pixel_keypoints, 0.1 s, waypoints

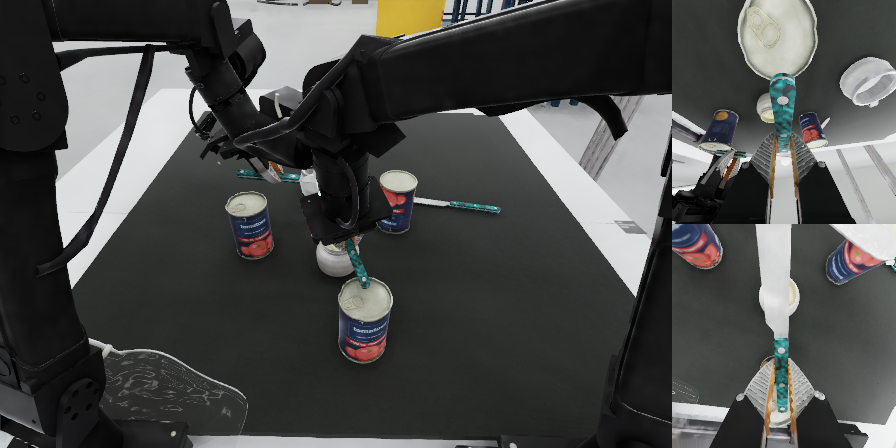R 18 25 504, 7 54 84, 94 -31 12, 12. L -100 -83 580, 39 68 62, 13 -71 69, 12. Camera 491, 0 -76 -65

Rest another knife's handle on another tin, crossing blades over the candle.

R507446493505525500519518496 L399329499442419492439430506
